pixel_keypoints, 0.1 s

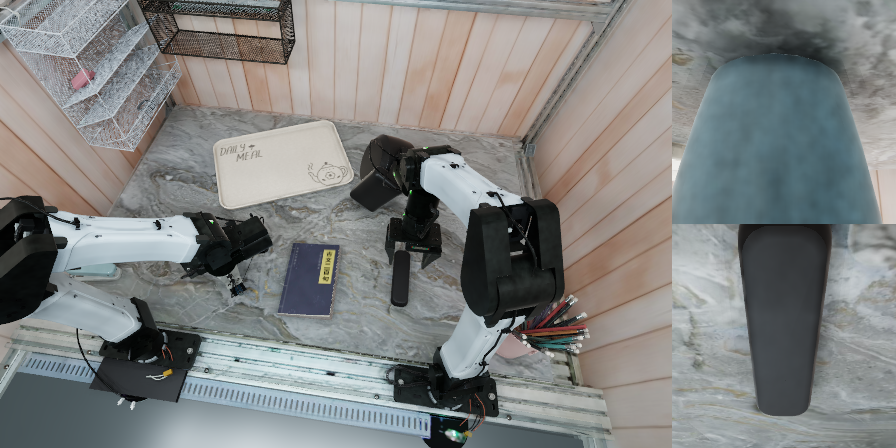R 155 80 740, -4 75 65, 99 14 -9, 65. L -293 46 787, -43 -12 90, -81 49 -32, 95. Camera 760, 0 -53 -85

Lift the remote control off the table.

R578516525550567528585576528 L382550448350556454401513458
